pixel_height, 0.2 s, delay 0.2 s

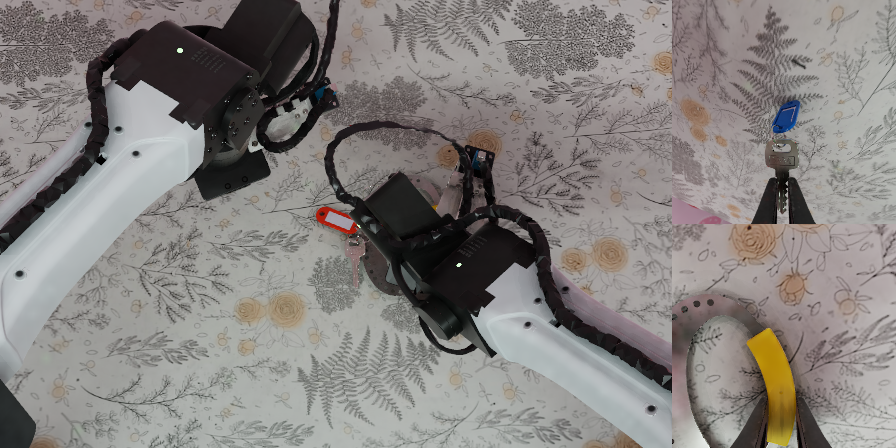R 117 738 131, 10 94 32, 95 -1 -30, 19. L -114 667 223, -16 97 19, 38 24 -89, 7. Camera 753, 1 98 21, 100 -1 0

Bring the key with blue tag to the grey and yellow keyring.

R440252014500500500496 L275096095513543487495
